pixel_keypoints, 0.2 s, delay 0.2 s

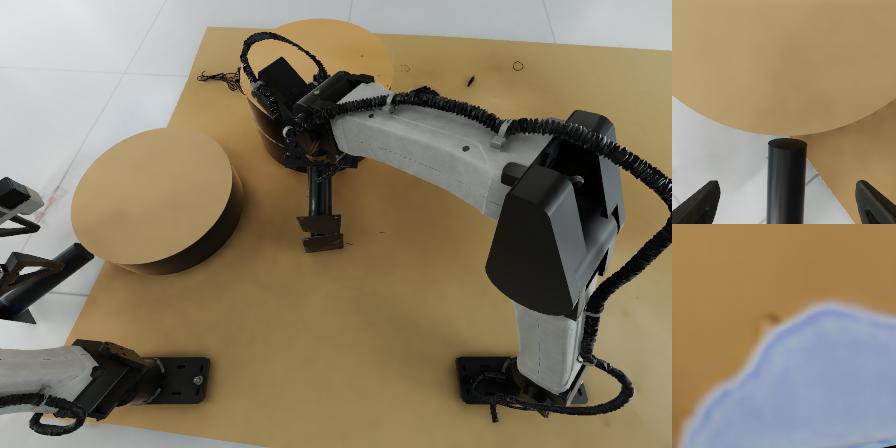R -25 -138 575, 0 -12 99, 100 1 0, 80. L -486 38 492, 33 10 94, 70 64 -31, 93. Camera 572, -1 -41 -91

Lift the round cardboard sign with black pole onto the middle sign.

R488366383466393417525389402 L114531500223571498195500502
